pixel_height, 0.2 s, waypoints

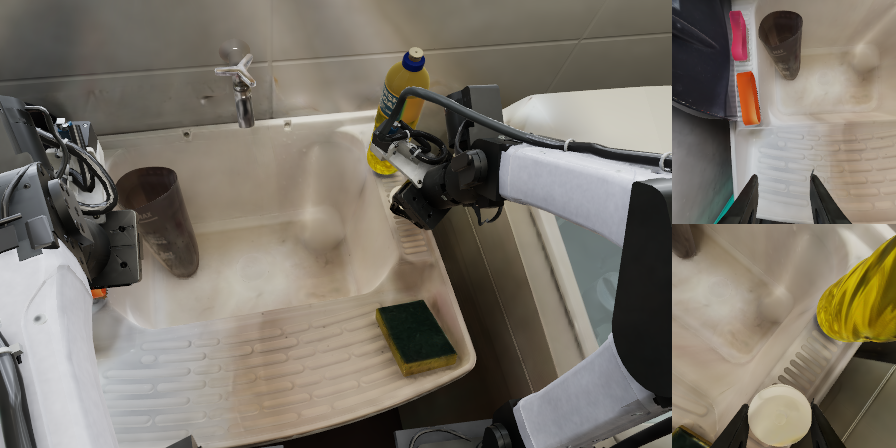R 171 603 410, -27 88 39, 63 -14 76, 41. L -187 473 230, -8 90 42, 99 1 16, 36. Camera 902, 9 86 51, 99 -11 0

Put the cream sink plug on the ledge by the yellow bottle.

R410202292502497501481 L104255429500500500501
